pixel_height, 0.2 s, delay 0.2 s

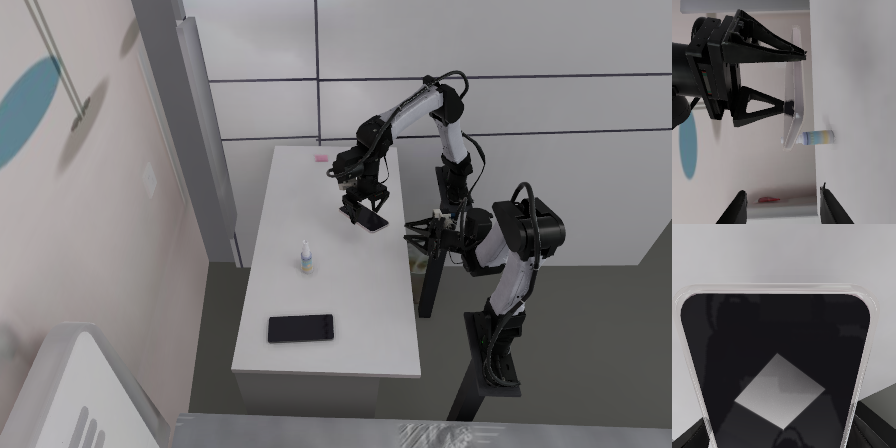R 80 916 954, -3 99 -16, 76 13 63, 79. L 197 902 873, -92 9 38, 7 100 -7, 41. Camera 1032, 0 71 71, 100 0 0

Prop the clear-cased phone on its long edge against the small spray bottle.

R367212154487520501459 L406229149476500519499
